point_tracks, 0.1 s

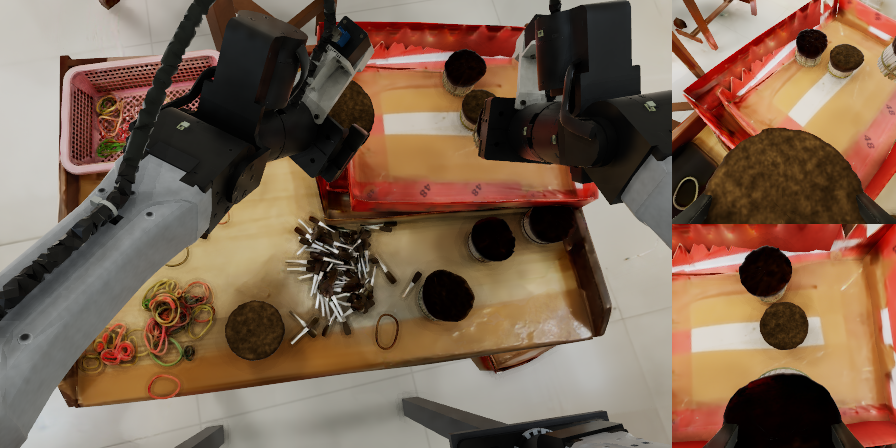R 203 -114 573, -3 -21 98, 100 6 4, 49. L -1 -127 556, 49 -30 82, 71 68 -18, 81. Camera 655, 6 -28 -96
0: (550.3, 132.6, 0.456)
1: (475.4, 128.3, 0.572)
2: (531.7, 132.0, 0.575)
10: (274.9, 129.1, 0.458)
11: (366.6, 143.6, 0.547)
12: (305.0, 88.9, 0.565)

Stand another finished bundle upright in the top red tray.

0: (558.0, 104.3, 0.466)
1: (500.9, 106.0, 0.583)
2: (522.7, 108.1, 0.584)
10: (302.8, 113.2, 0.471)
11: (369.9, 116.7, 0.569)
12: (330.9, 87.1, 0.578)
